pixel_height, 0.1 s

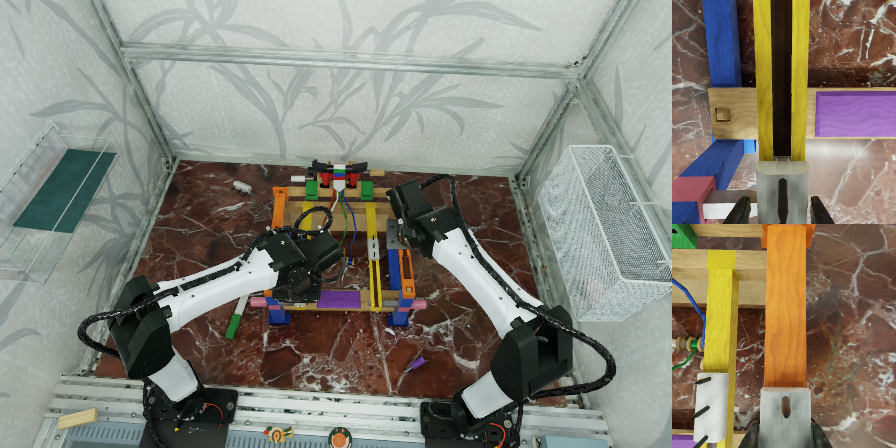R 162 770 504, 1 85 53, 100 -1 -1, 26. L -79 834 384, 0 98 22, 100 0 -1, 33. Camera 967, 0 82 57, 100 0 0

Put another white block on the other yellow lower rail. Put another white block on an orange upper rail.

R404235204501499501514 L300294134500500500495
